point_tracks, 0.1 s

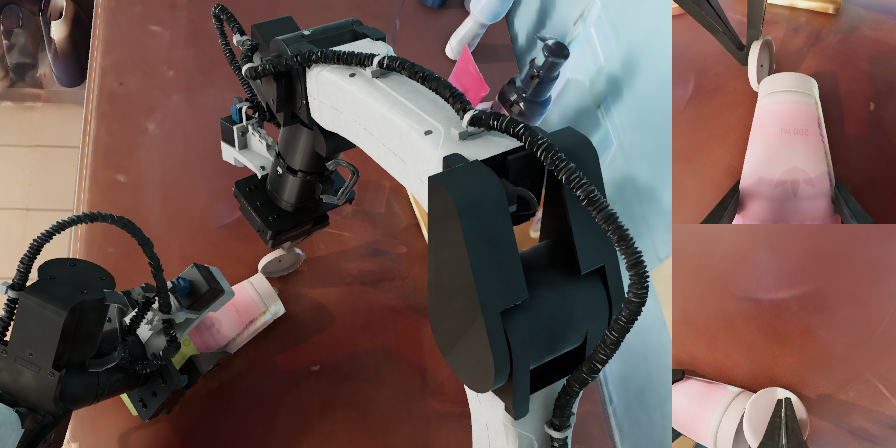R -58 20 745, -24 60 76, 77 -36 53, 0. L -129 108 708, 58 -10 81, 58 75 -32, 55. Camera 699, 15 -48 -86
0: (303.7, 166.2, 0.654)
1: (271.3, 247.0, 0.740)
2: (287.1, 239.8, 0.750)
10: (100.6, 366.0, 0.610)
11: (224.1, 365.6, 0.696)
12: (184.0, 304.5, 0.720)

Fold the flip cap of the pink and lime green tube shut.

0: (310.2, 183.4, 0.645)
1: (278.3, 265.6, 0.730)
2: (294.2, 258.0, 0.740)
10: (99.2, 365.5, 0.611)
11: (218.6, 359.2, 0.699)
12: (183.5, 307.8, 0.719)
